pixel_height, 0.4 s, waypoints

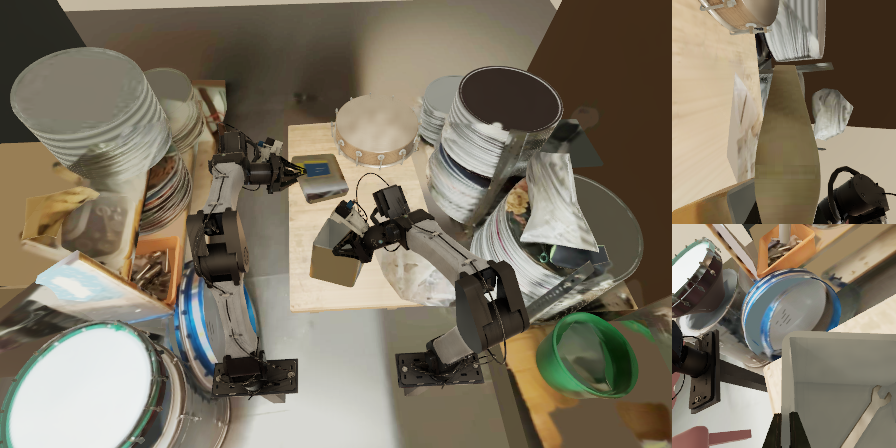R -1 805 410, -84 54 -6, 23 45 86, 6. L -98 761 621, 93 29 23, 30 -96 -1, 20. Camera 964, 0 85 52, 100 1 0

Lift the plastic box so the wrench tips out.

R348237202466529514494 L301174203500500500480
